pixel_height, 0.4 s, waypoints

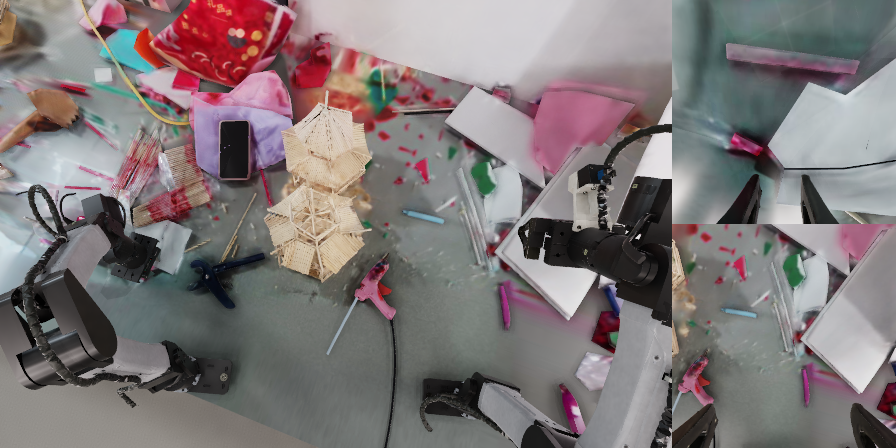R 364 575 191, 3 87 49, 100 1 -8, 93. L -425 876 207, 1 100 0, 28 0 96, 30. Camera 900, 1 94 34, 100 -2 0

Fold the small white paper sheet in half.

L155268013500502500495
